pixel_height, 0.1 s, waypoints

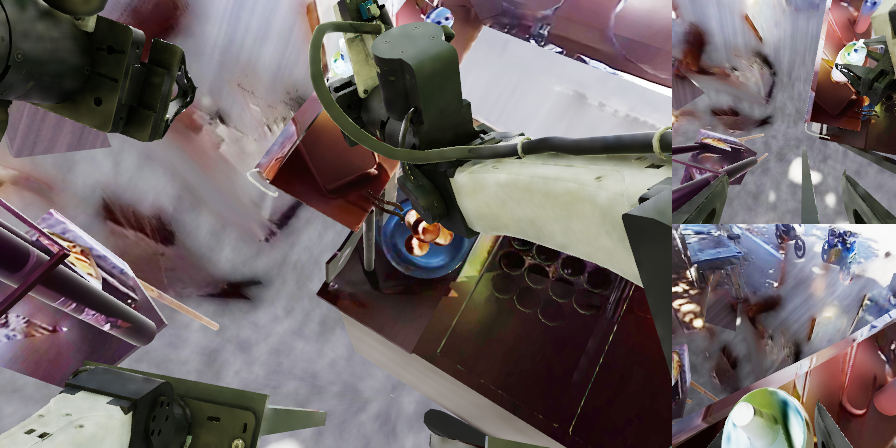R -20 456 373, -40 42 81, 90 0 44, 46. L -182 287 246, 11 85 52, 92 10 -37, 81. Camera 827, -8 92 38, 100 9 0

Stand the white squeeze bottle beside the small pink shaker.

R376034382503507501495 L180100520507512508492
